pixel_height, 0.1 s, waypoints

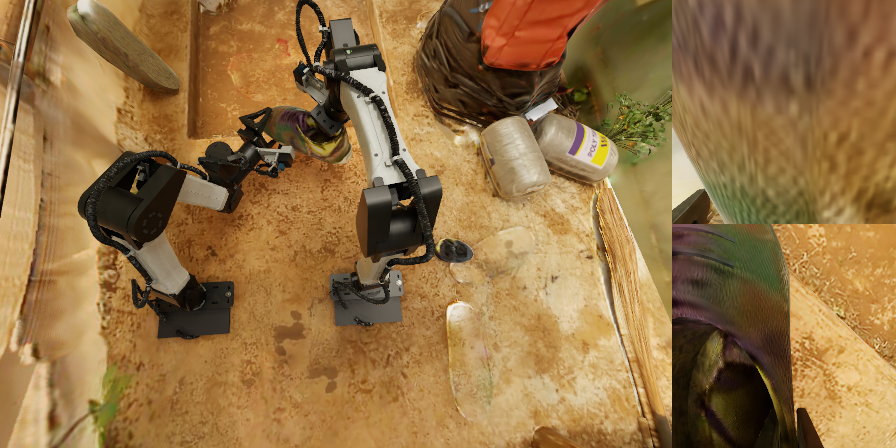R -1 551 399, -21 94 28, 66 -7 74, 11. L -144 610 430, 56 0 83, 20 97 -13, 93. Camera 744, 3 97 25, 100 -3 0

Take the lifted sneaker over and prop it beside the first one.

R327119200503500504489 L283126137496497502501
